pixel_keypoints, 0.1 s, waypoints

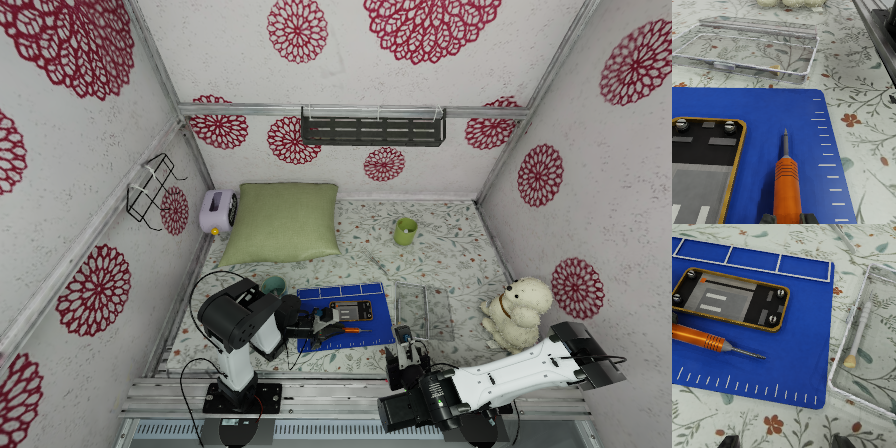R 153 323 711, -19 -21 96, 96 -22 15, 42. L 15 315 824, 95 14 28, 9 74 -66, 13. Camera 868, 2 -66 -75

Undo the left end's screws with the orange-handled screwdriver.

R580737502547687501572675499 L466655501506662504506652493
